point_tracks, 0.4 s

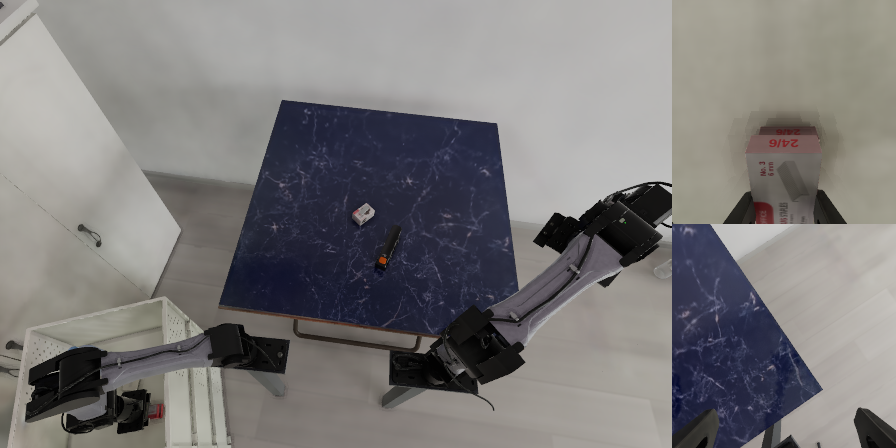R 461 54 722, 30 16 94, 74 58 -33, 92. L -556 552 1073, -2 51 86, -16 -85 50, 38. Camera 947, 2 -51 -86
0: (591.7, 245.1, 0.609)
1: (543.6, 234.5, 0.741)
2: (598.0, 269.0, 0.703)
10: (126.2, 409.9, 0.969)
11: (146.7, 402.0, 1.087)
12: (144.8, 423.9, 1.058)

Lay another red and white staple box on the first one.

0: (591.5, 245.1, 0.609)
1: (543.4, 234.5, 0.741)
2: (597.8, 269.0, 0.703)
10: (125.8, 409.4, 0.967)
11: (147.4, 394.8, 1.095)
12: (144.1, 430.8, 1.047)
